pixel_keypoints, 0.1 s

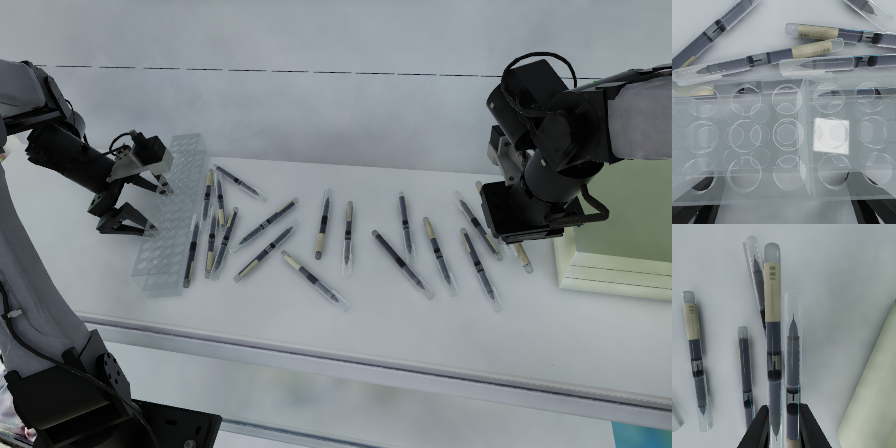R 227 12 598, 5 41 91, 99 -14 1, 21. L -288 -24 746, 66 50 56, 2 74 -68, 92. Camera 548, -10 -62 -77

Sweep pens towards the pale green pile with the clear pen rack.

R692443549655505544677503538 L273411482338511491350433487
